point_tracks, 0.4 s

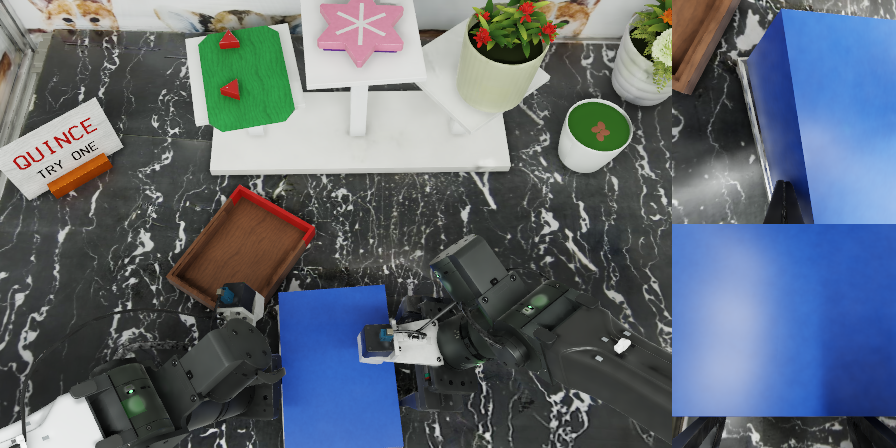R 83 175 773, -55 41 73, -7 -89 44, 87. L -74 187 762, 44 8 89, 90 -9 -43, 0. Camera 836, -1 -44 -90
0: (470.7, 338.6, 0.685)
1: (407.9, 409.0, 0.749)
2: (397.7, 323.3, 0.796)
10: (215.4, 392.6, 0.655)
11: (282.4, 376.8, 0.758)
12: (268.5, 376.6, 0.766)

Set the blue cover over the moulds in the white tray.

0: (460.3, 332.6, 0.692)
1: (392.3, 400.4, 0.753)
2: (381.2, 313.5, 0.796)
10: (222.2, 385.9, 0.655)
11: (295.8, 363.9, 0.752)
12: (282.5, 363.4, 0.762)
